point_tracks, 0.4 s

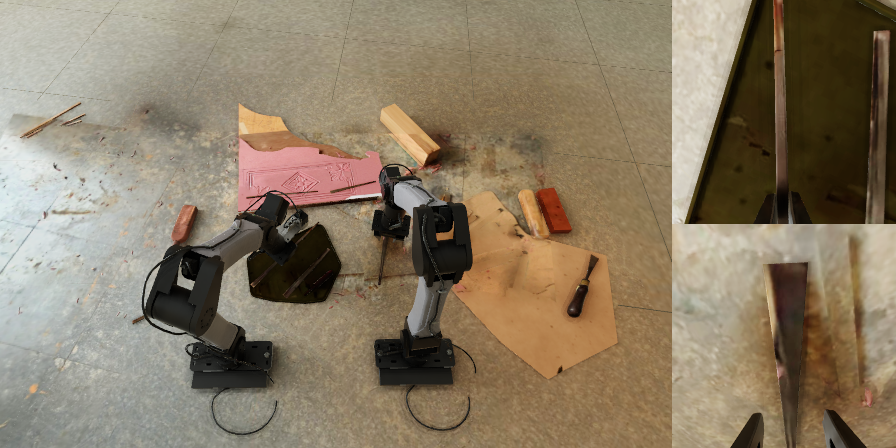R 152 41 1077, -2 51 86, 98 18 -9, 40. L -143 78 1030, 18 29 94, 75 58 -32, 9. Camera 980, 2 -51 -86
0: (393.5, 216.1, 0.974)
1: (377.4, 235.8, 1.080)
2: (397.4, 239.5, 1.074)
10: (270.8, 241.2, 0.917)
11: (289.1, 254.7, 1.025)
12: (282.0, 248.6, 1.034)

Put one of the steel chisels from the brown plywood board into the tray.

0: (392.5, 220.9, 0.992)
1: (376.7, 239.9, 1.097)
2: (396.4, 243.8, 1.092)
10: (274.3, 244.4, 0.936)
11: (290.6, 256.4, 1.045)
12: (285.7, 252.2, 1.052)
